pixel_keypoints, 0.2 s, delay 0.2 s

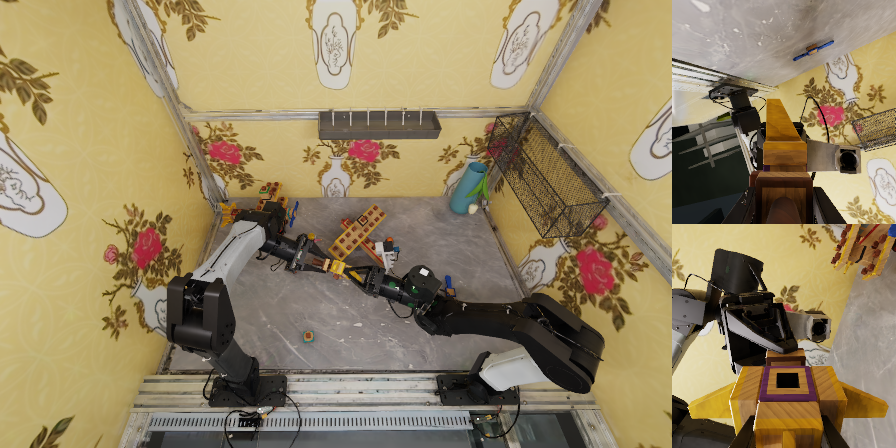R 36 131 737, -93 -29 24, 13 36 92, 31. L -35 109 752, 87 41 27, 33 -90 30, 31. Camera 882, -2 -65 -76

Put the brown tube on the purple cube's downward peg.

R557597500513573519513575481 L448536499489555493487566505
